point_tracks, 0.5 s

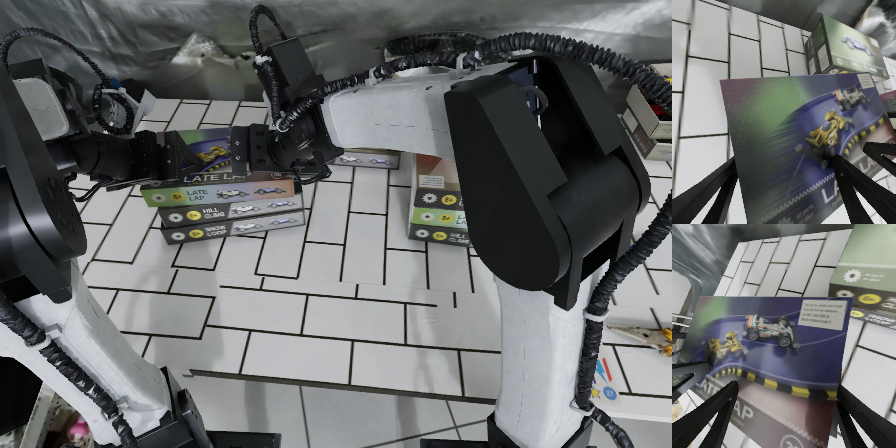R -109 -94 657, -46 11 88, 88 -2 47, 94. L -257 -87 654, 41 2 91, 91 -10 -41, 94. Camera 558, -1 -64 -77
0: (295.5, 142.8, 0.551)
1: (230.4, 162.3, 0.630)
2: (300.4, 165.9, 0.684)
10: (100.9, 155.2, 0.545)
11: (200.0, 162.9, 0.631)
12: (145.3, 173.8, 0.677)

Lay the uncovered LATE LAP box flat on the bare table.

0: (277.3, 108.6, 0.506)
1: (201.1, 133.2, 0.573)
2: (276.5, 139.2, 0.637)
10: (93.0, 125.6, 0.503)
11: (202.9, 138.5, 0.582)
12: (148.4, 154.5, 0.635)
